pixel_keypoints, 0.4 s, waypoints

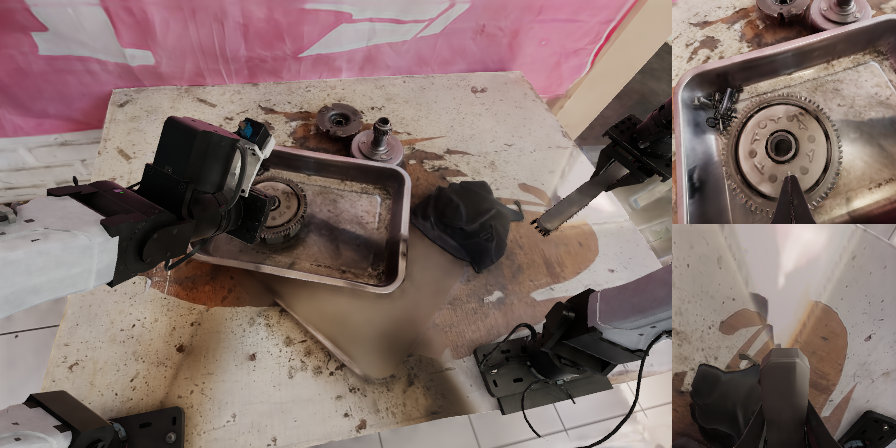R 441 -72 567, -5 47 88, 56 74 -36, 25. L -119 -34 530, 25 -15 96, 90 40 -17, 0. Camera 541, 8 -53 -84

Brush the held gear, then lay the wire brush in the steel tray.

R739293525687373513695385530 L379488523430478519419470518
